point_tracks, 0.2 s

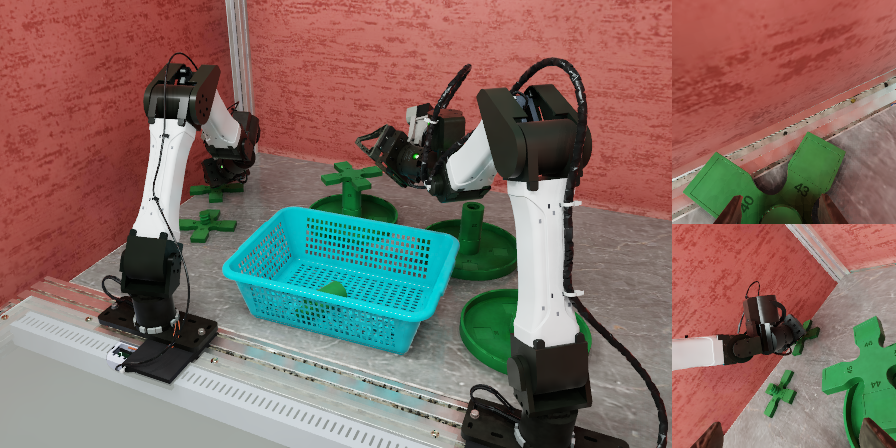R 70 -140 1083, -67 -27 69, 56 41 72, 75. L -300 -118 1400, -51 16 85, 79 -32 53, 43. Camera 618, -1 -87 -49
0: (421.0, 163.7, 1.001)
1: (359.2, 138.3, 1.049)
2: (384.8, 163.3, 1.117)
10: (232.1, 164.2, 1.299)
11: (226.3, 172.9, 1.417)
12: (203.7, 179.8, 1.383)

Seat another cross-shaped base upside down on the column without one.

0: (421.0, 163.7, 1.001)
1: (359.1, 138.1, 1.048)
2: (384.9, 163.5, 1.117)
10: (233.4, 164.7, 1.305)
11: (228.6, 173.6, 1.423)
12: (206.6, 180.6, 1.392)
